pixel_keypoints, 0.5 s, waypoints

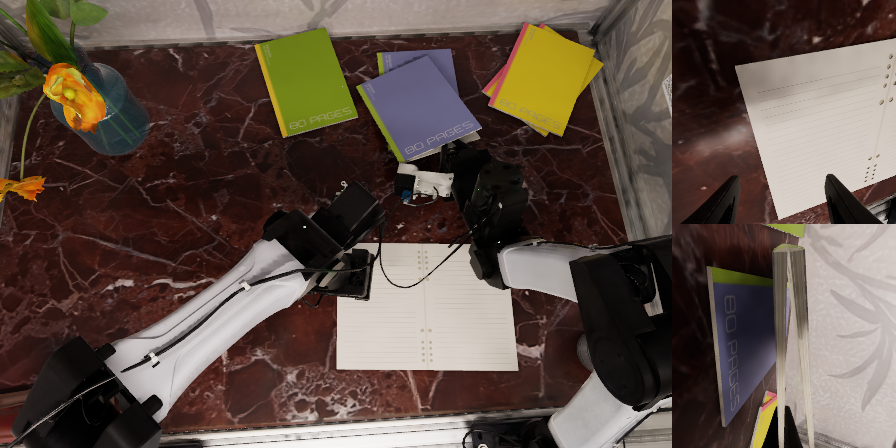R 193 -141 763, -19 -81 56, -9 -55 -83, 2. L 14 90 701, 24 30 92, 96 5 -27, 62. Camera 758, 2 -28 -96

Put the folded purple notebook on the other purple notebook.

R639448489613368478614358483 L491564511533591511487587507
